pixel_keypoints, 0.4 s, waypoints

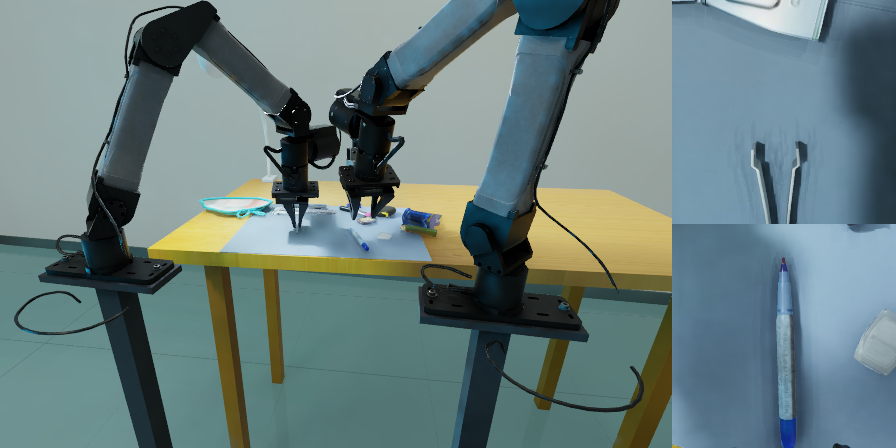R 55 -24 709, -8 77 64, 97 -8 22, 39. L -91 -6 832, -2 87 49, 100 -2 7, 9. Camera 307, 0 -93 -36

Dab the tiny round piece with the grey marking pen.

R530429557510503551534500550 L460424500467496500457497500
